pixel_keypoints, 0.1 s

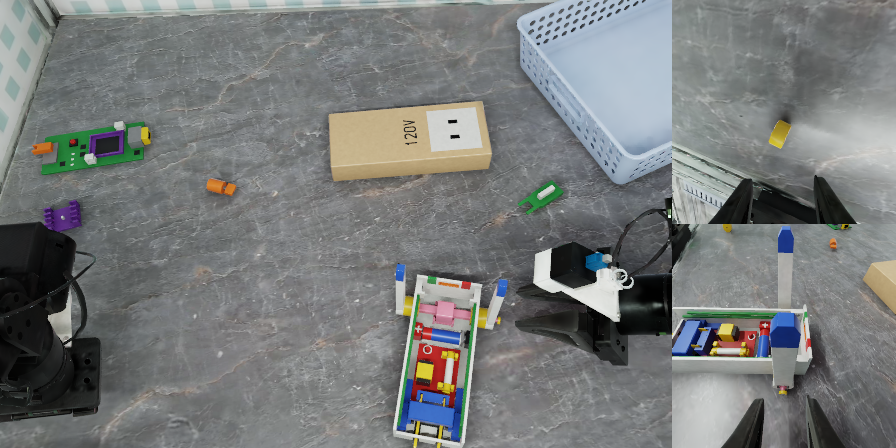R 205 90 669, -80 12 58, 19 -88 43, 30. L -291 180 666, -20 46 86, 97 -3 24, 44. Camera 713, -9 -47 -88

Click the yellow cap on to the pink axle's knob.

R818621500692665499695592501 L207710501259762497192746505
